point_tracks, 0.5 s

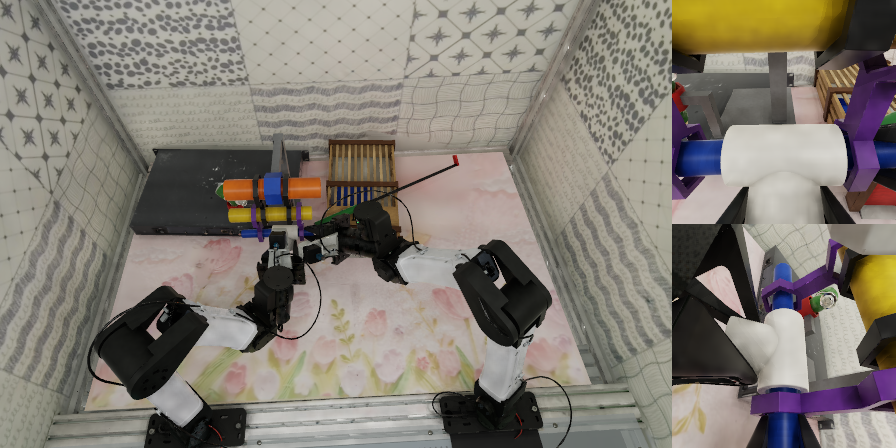R -60 20 931, -85 -15 50, -3 -94 -33, 19. L -117 50 939, 1 -70 71, 100 0 -1, 41. Camera 928, -2 -57 -82
0: (355.6, 241.7, 0.871)
1: (310.4, 240.5, 0.938)
2: (309.6, 224.8, 0.925)
10: (280.1, 287.4, 0.853)
11: (299.0, 245.4, 0.938)
12: (272.6, 245.3, 0.939)

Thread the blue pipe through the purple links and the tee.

0: (358.3, 241.6, 0.871)
1: (312.4, 237.1, 0.934)
2: (311.9, 229.0, 0.927)
10: (278.8, 287.8, 0.853)
11: (289.4, 245.7, 0.938)
12: (280.8, 245.6, 0.939)
